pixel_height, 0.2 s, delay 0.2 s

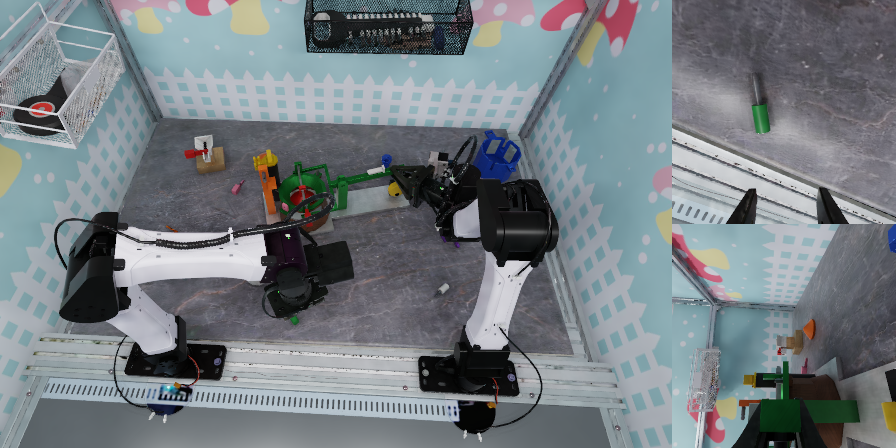R 154 723 639, -77 7 64, 12 99 2, 16. L -64 735 300, 2 99 13, 89 -7 46, 36. Camera 845, 1 83 56, 100 -1 0

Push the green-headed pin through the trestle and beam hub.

R395172122500500500484 L293312086496490508499
